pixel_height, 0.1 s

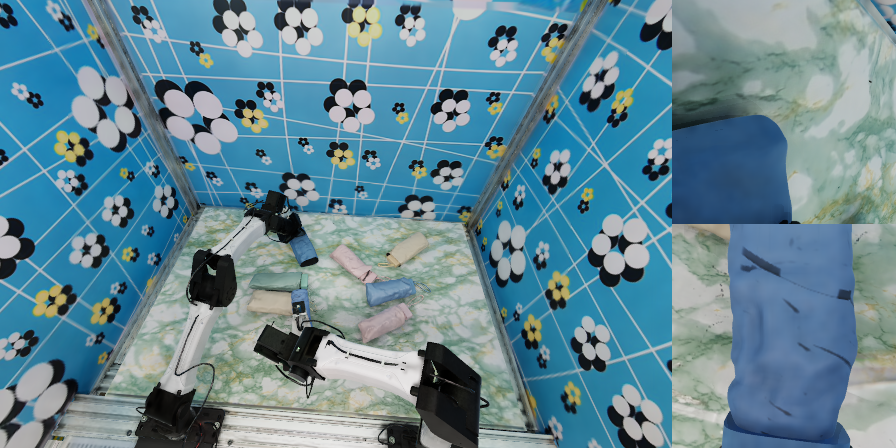R -68 769 253, -7 89 44, 99 -1 16, 45. L -111 821 691, 56 74 37, 71 -66 25, 0. Camera 874, 1 74 67, 100 -2 0

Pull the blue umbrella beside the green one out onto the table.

R300354112508513500455 L300226090506500500500
